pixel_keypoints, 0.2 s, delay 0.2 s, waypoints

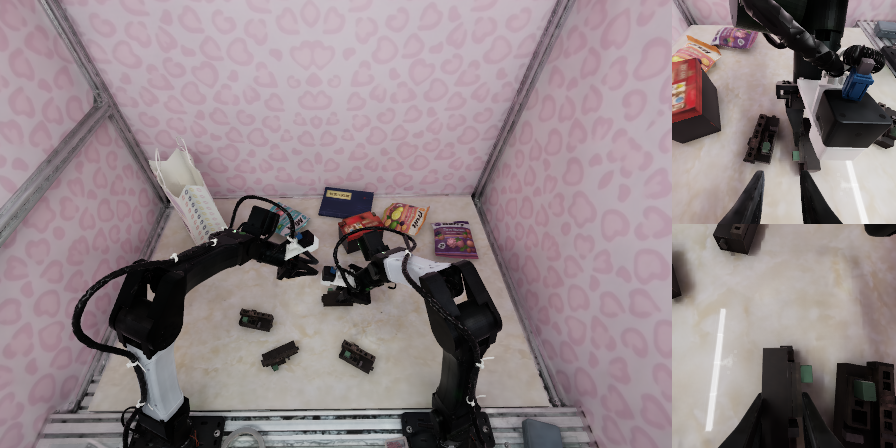R 11 201 928, -63 49 60, -2 -78 62, 30. L -62 116 888, 85 34 41, 1 75 -66, 31. Camera 880, -1 -65 -76

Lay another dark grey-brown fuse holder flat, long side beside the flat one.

R533565453504593476504583454 L436543499477578496478550502
